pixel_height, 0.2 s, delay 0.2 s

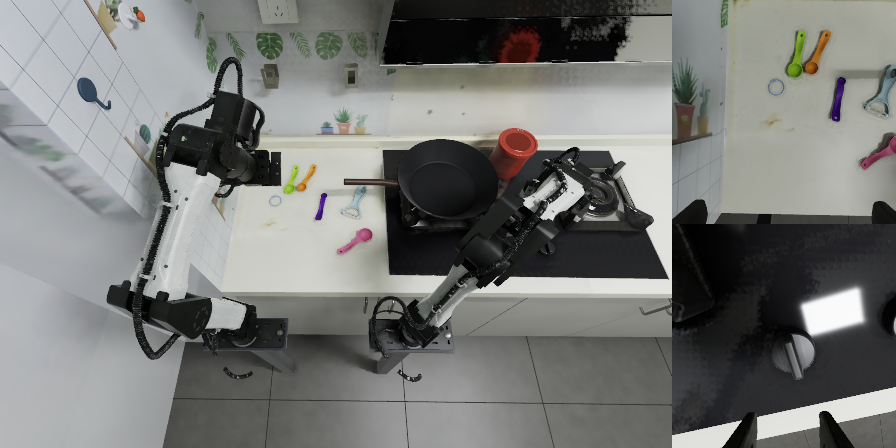R 446 791 399, 3 100 6, 96 -1 -29, 37. L -190 583 445, 2 88 48, 100 -2 0, 94. Camera 887, -2 88 48, 100 2 0

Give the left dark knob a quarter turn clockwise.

R514240063500486506499 L254174303
